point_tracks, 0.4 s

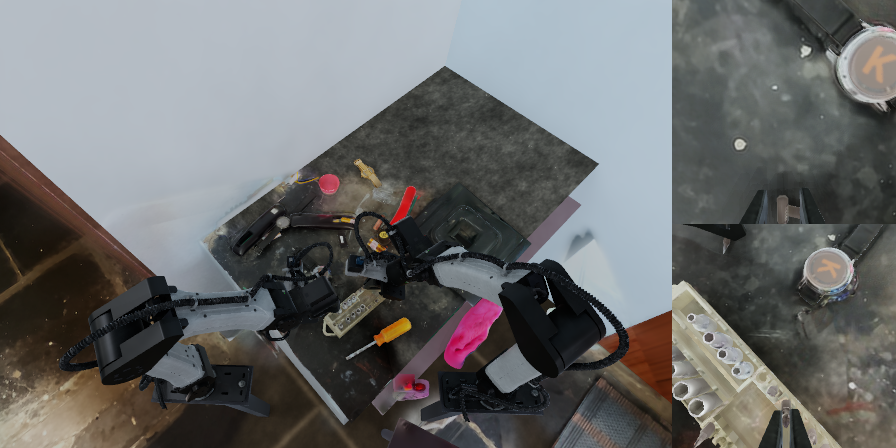R 77 144 936, -58 37 73, 6 -87 49, 5. L -90 191 942, 1 9 100, 100 -4 -1, 20. Camera 936, -2 -49 -87
0: (404.4, 270.6, 0.848)
1: (368.6, 290.1, 0.930)
2: (368.9, 280.1, 0.942)
10: (292.2, 310.7, 0.823)
11: (306.6, 303.9, 0.942)
12: (290.0, 304.6, 0.943)

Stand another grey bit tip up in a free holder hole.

0: (398.1, 269.1, 0.843)
1: (367.4, 288.8, 0.932)
2: (367.7, 280.8, 0.941)
10: (292.1, 310.6, 0.823)
11: (306.7, 303.8, 0.942)
12: (289.8, 304.5, 0.943)
